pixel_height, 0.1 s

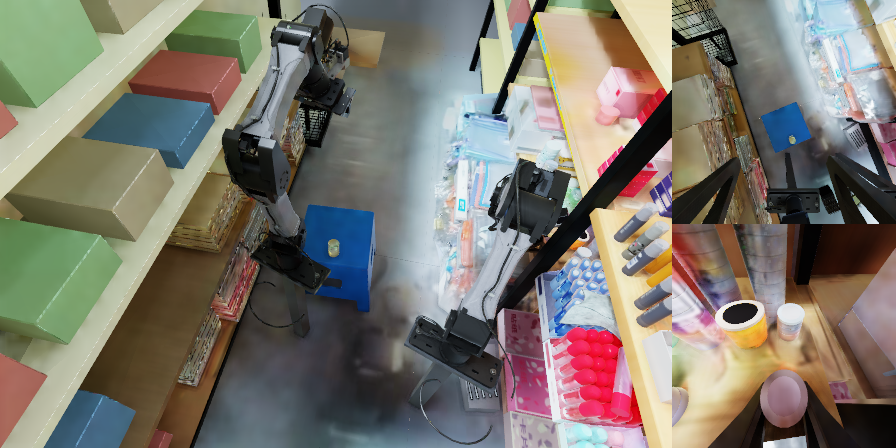R 579 829 566, 81 50 -29, -31 -5 -95, 34. L -13 537 781, 27 87 42, 86 -2 -52, 92. Camera 1321, 0 79 61, 100 0 0

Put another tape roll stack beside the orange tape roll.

R546245493503498500466
